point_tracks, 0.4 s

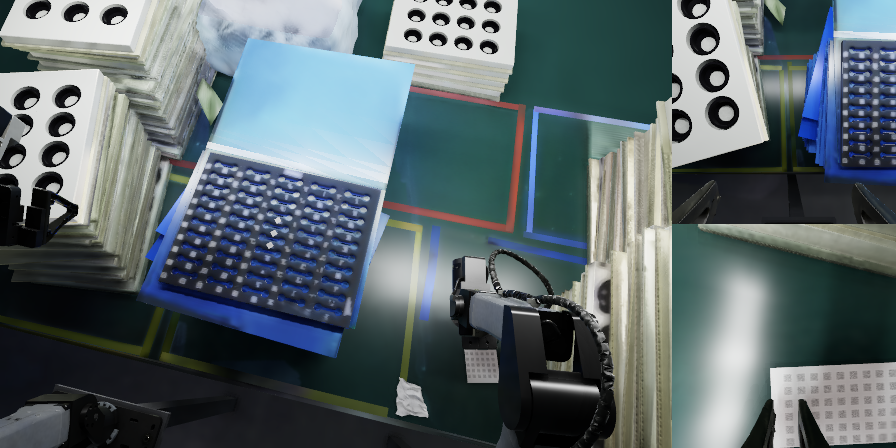R 315 221 889, 46 35 81, -5 93 -37, 19. L -380 -27 532, 12 -11 99, 97 21 -10, 93. Camera 943, 0 -35 -93
0: (474.1, 319.5, 0.792)
1: (484.5, 319.6, 0.897)
2: (486.1, 338.5, 0.882)
10: (-66.6, 210.2, 0.413)
11: (75.7, 212.2, 0.526)
12: (-5.4, 193.9, 0.537)

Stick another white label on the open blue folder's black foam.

0: (470.7, 323.8, 0.800)
1: (480.7, 322.0, 0.906)
2: (482.9, 341.2, 0.891)
10: (-66.6, 210.3, 0.413)
11: (75.7, 212.3, 0.526)
12: (-5.3, 193.9, 0.537)
